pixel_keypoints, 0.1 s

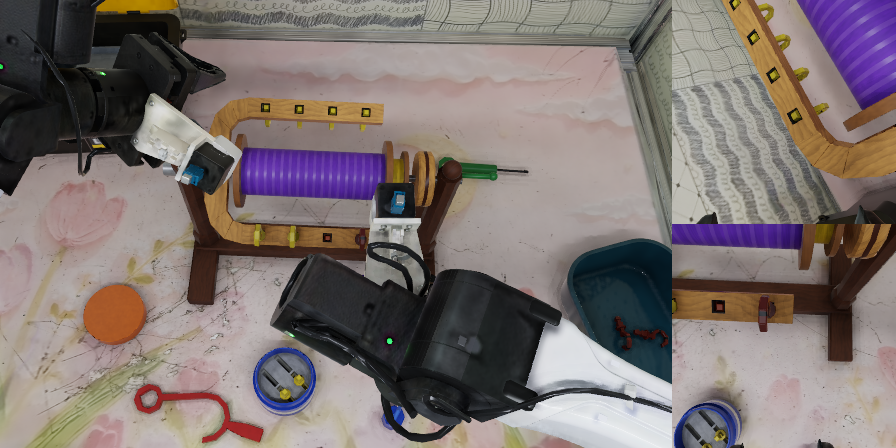R 44 68 620, -5 -15 99, 100 0 5, 30. L -136 -123 639, 54 -18 82, -48 73 48, 57. Camera 843, 4 -43 -90

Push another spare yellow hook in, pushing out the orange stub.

R578679498522602489568596495 L268375484352428485383338501
